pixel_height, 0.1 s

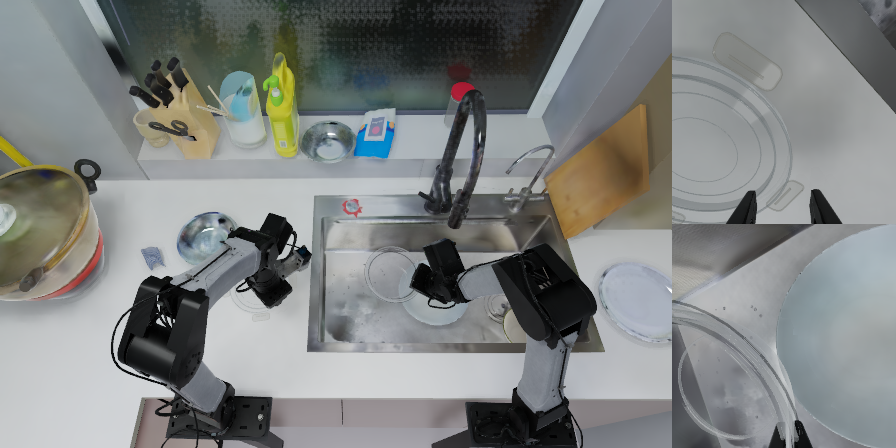R 202 1013 439, -23 89 40, 86 38 -33, 6. L -162 907 362, 1 100 0, 66 -1 -75, 34. Camera 1167, -1 85 52, 100 2 0

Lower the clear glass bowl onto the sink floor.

R406280143499504496494 L273297260500500500501
